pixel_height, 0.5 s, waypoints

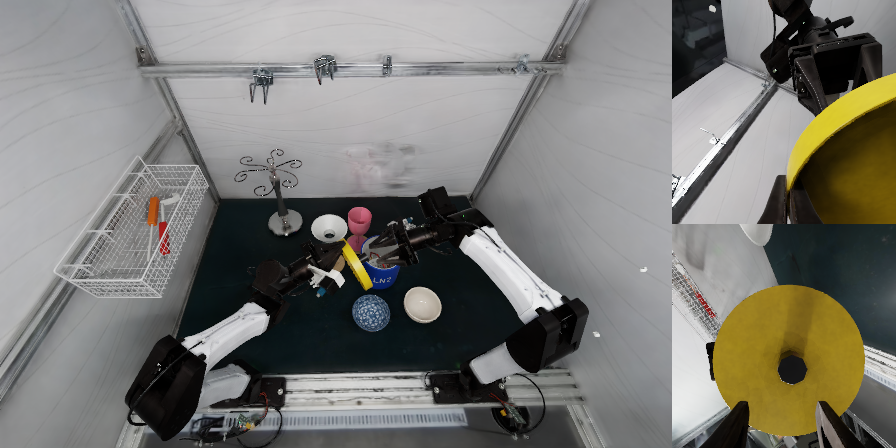R 107 591 397, -89 45 -8, 45 82 -35, 49. L 12 565 398, 85 -26 45, 39 90 -21, 4. Camera 888, 0 77 64, 100 0 0

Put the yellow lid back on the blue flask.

R364257268499501498501 L341246322500500500496
